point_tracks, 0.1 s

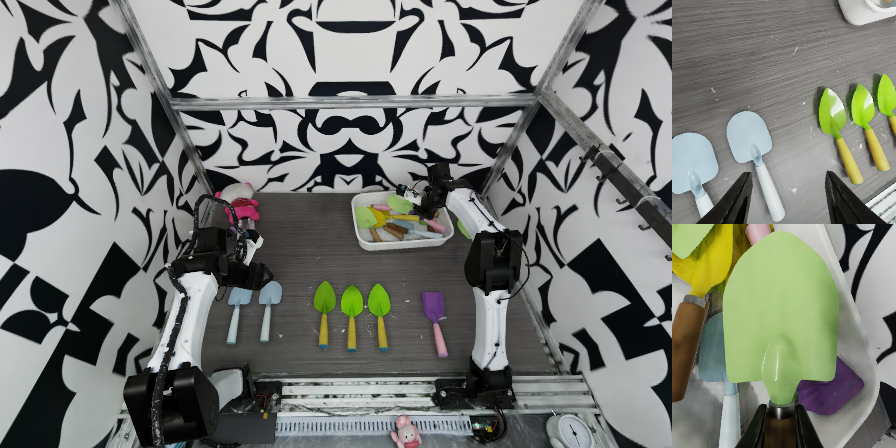R 295 -56 1039, -13 16 98, 44 -88 20, 22. L -206 143 802, 41 21 89, 90 7 -43, 55. Camera 895, 0 -62 -78
0: (433.7, 200.3, 0.922)
1: (416.0, 213.4, 1.035)
2: (420.5, 203.3, 1.043)
10: (230.0, 273.4, 0.695)
11: (272.7, 277.7, 0.786)
12: (251.1, 273.8, 0.818)

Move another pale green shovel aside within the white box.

0: (421.0, 204.1, 0.918)
1: (407.2, 214.7, 1.033)
2: (409.8, 210.1, 1.037)
